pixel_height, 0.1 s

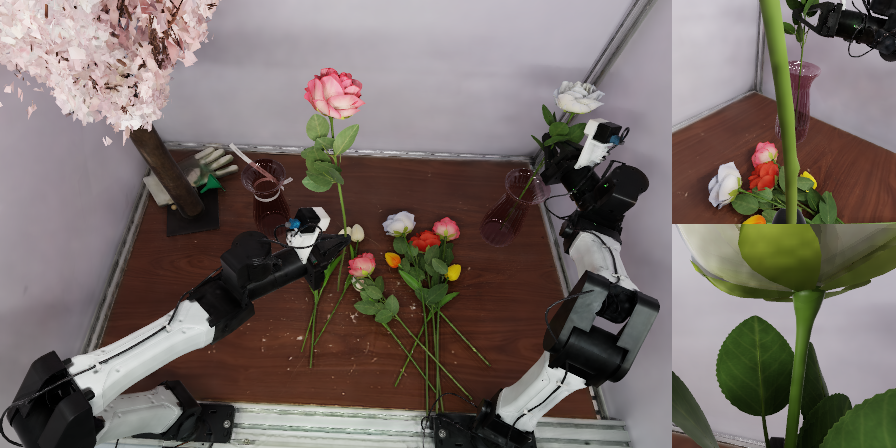R 451 625 599, -32 -6 95, 92 20 32, 0. L 20 651 369, 86 10 51, 52 -11 -85, 0. Camera 959, 1 85 53, 100 -1 0

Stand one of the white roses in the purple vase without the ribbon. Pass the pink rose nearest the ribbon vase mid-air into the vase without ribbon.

R541147301492493501500 L343241308500500500500
